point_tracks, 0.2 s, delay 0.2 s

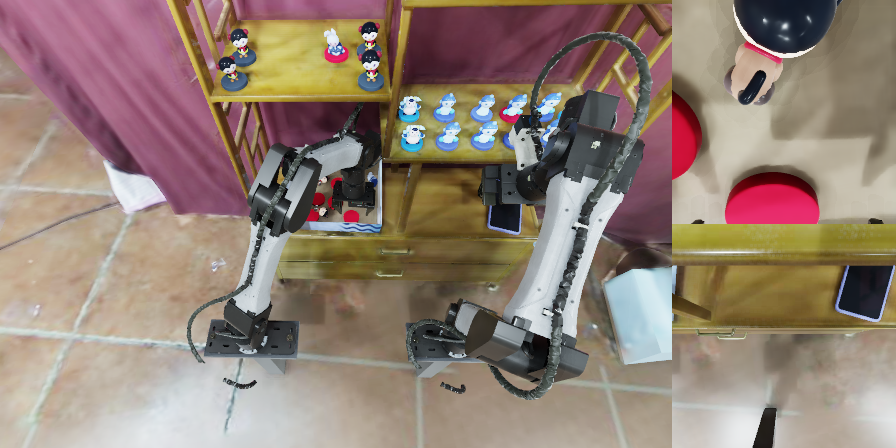R 315 -58 643, 3 7 100, 100 1 -3, 93. L 49 -36 970, 4 56 83, 99 6 -10, 69. Camera 839, -2 -52 -85
0: (545.5, 179.6, 0.523)
1: (476.9, 192.3, 0.644)
2: (539.6, 192.6, 0.641)
10: (353.7, 182.3, 0.871)
11: (370.0, 212.0, 0.966)
12: (337.7, 210.0, 0.975)

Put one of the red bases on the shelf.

10: (352.9, 186.5, 0.883)
11: (367.6, 215.3, 0.979)
12: (336.3, 212.9, 0.986)
